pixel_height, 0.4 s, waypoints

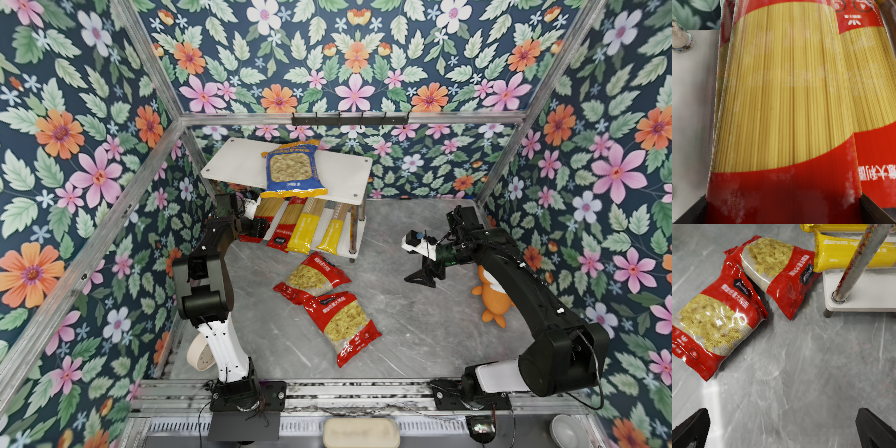R 208 684 402, -68 71 16, 24 1 97, 94. L -289 777 630, 23 73 65, 95 -3 -31, 75. Camera 897, -1 78 63, 100 1 0

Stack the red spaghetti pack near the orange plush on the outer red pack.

R411265213500500500501 L257223119499495502460
